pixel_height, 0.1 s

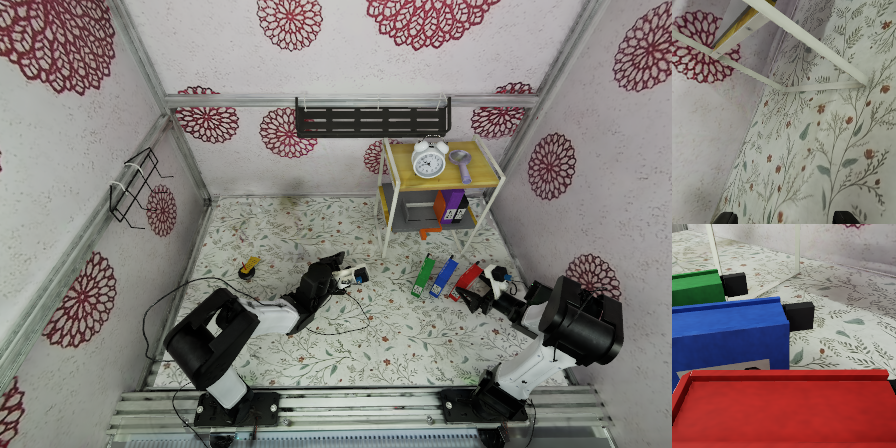R 404 804 442, -62 23 75, 77 1 64, 92. L 24 743 472, 48 31 82, 36 79 -50, 45. Camera 880, 0 77 64, 100 0 0

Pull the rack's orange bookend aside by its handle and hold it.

R477287082501511498501 L373254159536532516499
